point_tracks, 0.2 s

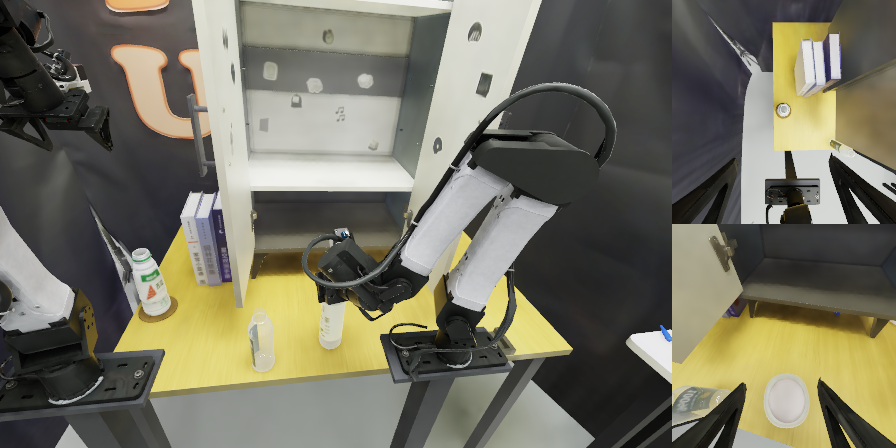R -6 126 689, -35 3 93, 93 -12 36, 71. L -464 -143 539, -11 53 84, 99 -3 14, 92. Camera 683, 7 -85 -52
0: (355.1, 288.0, 0.577)
1: (314.6, 282.8, 0.673)
2: (351.5, 275.4, 0.705)
10: (26.7, 82.3, 0.438)
11: (111.8, 144.4, 0.547)
12: (42.4, 143.8, 0.531)

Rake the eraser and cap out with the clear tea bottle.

0: (355.8, 289.1, 0.582)
1: (315.7, 286.2, 0.678)
2: (351.6, 277.3, 0.711)
